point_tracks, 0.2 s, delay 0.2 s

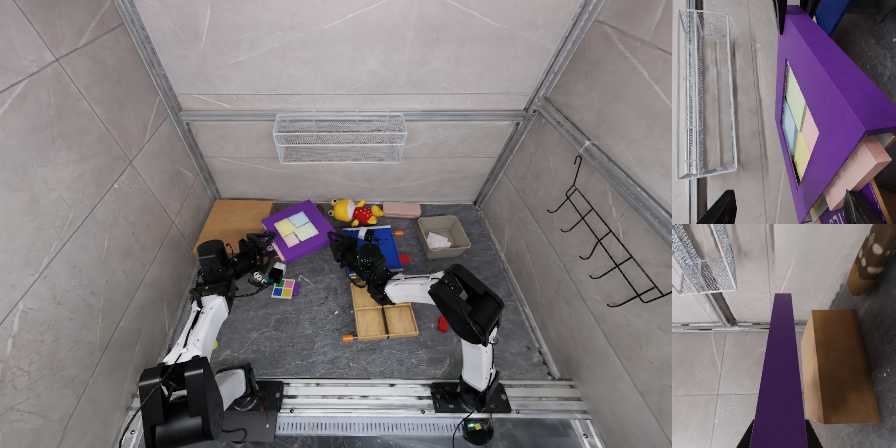R -15 43 874, -63 -56 53, 3 67 74, 23. L -189 61 809, 61 -42 67, -12 79 60, 64. Camera 892, 0 -65 -76
0: (356.5, 261.3, 0.810)
1: (331.1, 233.1, 0.858)
2: (331.7, 241.6, 0.890)
10: (237.7, 265.9, 0.728)
11: (272.4, 254.9, 0.834)
12: (271.8, 233.7, 0.783)

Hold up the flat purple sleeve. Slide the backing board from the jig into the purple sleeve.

0: (356.9, 260.8, 0.810)
1: (331.6, 234.7, 0.865)
2: (331.8, 238.6, 0.880)
10: (238.5, 265.3, 0.731)
11: (271.7, 253.8, 0.840)
12: (271.3, 232.7, 0.789)
